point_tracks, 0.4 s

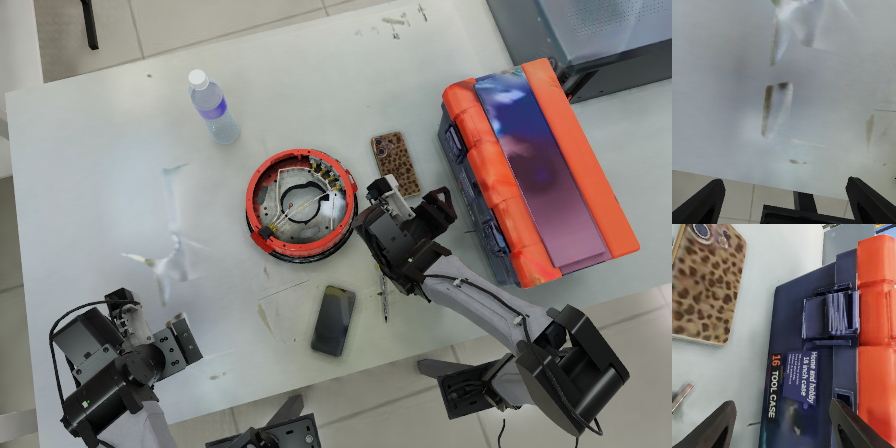R 181 -41 879, 44 -60 67, 51 -45 -73, 70. L -285 205 760, -10 3 99, 89 -44 11, 89. Camera 949, 0 -25 -97
0: (410.1, 241.4, 0.798)
1: (416.0, 213.3, 0.912)
2: (447.5, 190.2, 0.846)
10: (139.0, 369.2, 0.641)
11: (193.1, 333.4, 0.766)
12: (131.1, 364.1, 0.754)

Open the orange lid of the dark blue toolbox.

0: (419.8, 233.3, 0.786)
1: (437.6, 196.6, 0.884)
2: (460.4, 170.3, 0.795)
10: (139.1, 369.3, 0.641)
11: (193.4, 333.2, 0.766)
12: (130.8, 364.3, 0.754)
